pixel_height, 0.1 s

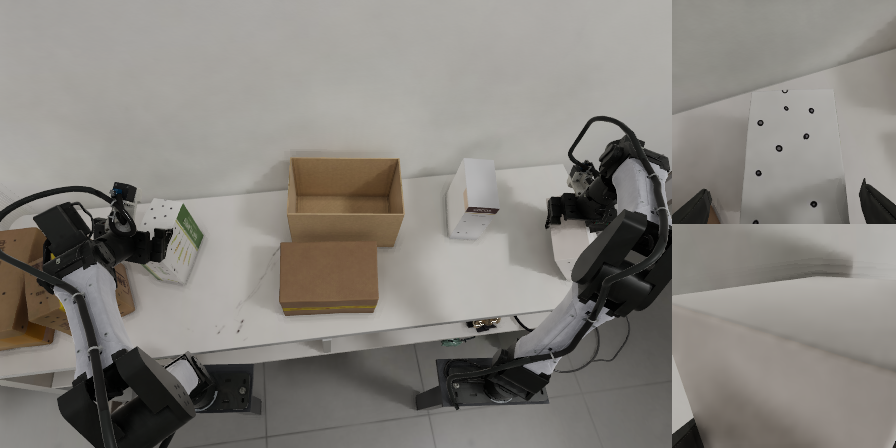R 554 810 423, 8 100 0, 99 -8 -12, 91. L -378 737 370, 12 70 71, 98 1 -18, 91. Camera 920, 1 89 46, 100 -2 0

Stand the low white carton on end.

R561230099500500508494 L155228159496499499501
